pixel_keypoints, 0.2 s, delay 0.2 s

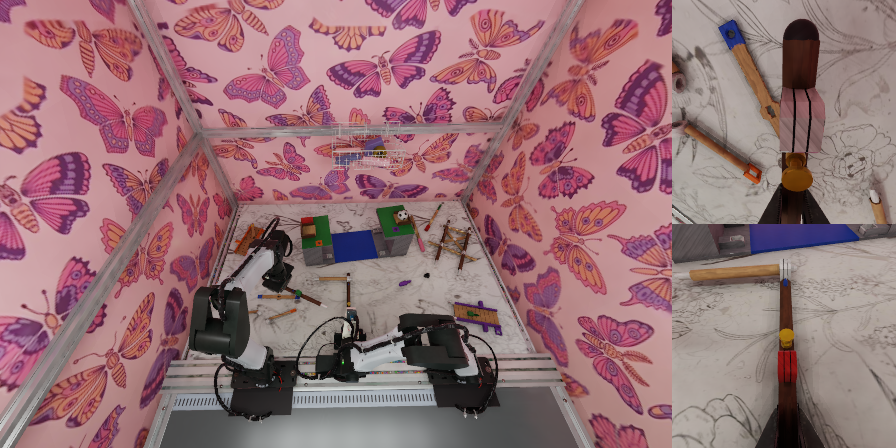R 45 344 842, 1 -36 93, 100 4 0, 12. L -188 224 864, 3 63 78, 42 -71 56, 12. Camera 886, -1 -64 -77

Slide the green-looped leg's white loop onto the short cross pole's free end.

R514690500510646500515646500 L446588485454611474449616488
